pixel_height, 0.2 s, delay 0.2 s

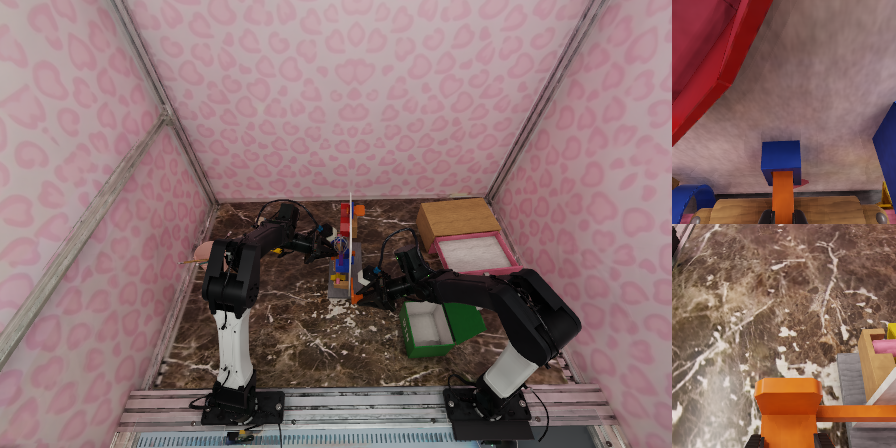R 60 779 367, -87 48 -5, 1 11 99, 25. L -18 766 518, 89 46 0, -3 6 -100, 10. Camera 873, -1 77 64, 100 2 0

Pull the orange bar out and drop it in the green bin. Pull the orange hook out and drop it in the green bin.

R362292108510507502488 L337258106491504497490
